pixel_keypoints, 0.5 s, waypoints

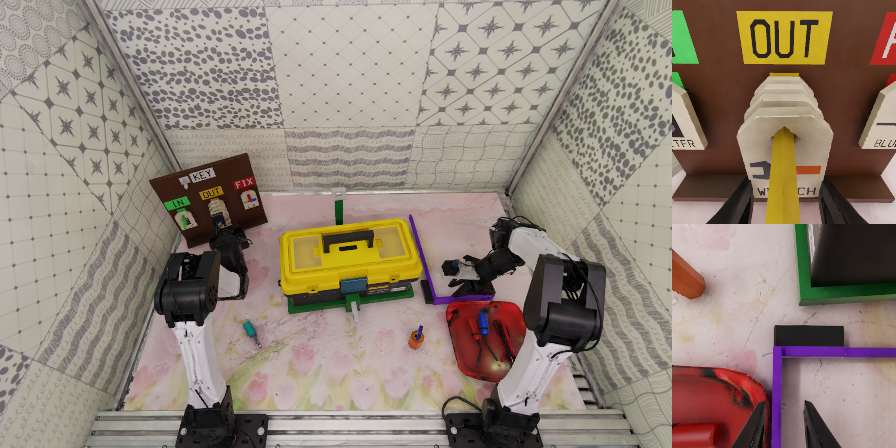R 325 178 911, -52 58 63, -8 -77 64, 28. L -342 8 1027, -40 -64 66, 92 -33 23, 46. Camera 895, -2 -62 -78

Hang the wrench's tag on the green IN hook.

R654565500621607503616588497 L400565469396520466389524476
